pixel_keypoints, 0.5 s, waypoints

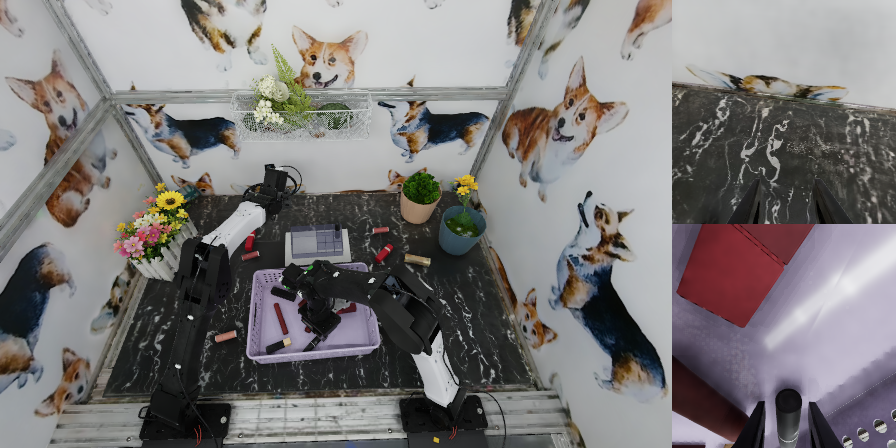R -44 303 876, -2 77 64, 73 45 -52, 30. L -204 -89 1069, -13 -19 97, 99 -14 10, 36. Camera 889, 0 -64 -77

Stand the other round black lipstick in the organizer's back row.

R484625500481658494488668506 L438467500447459499434462500
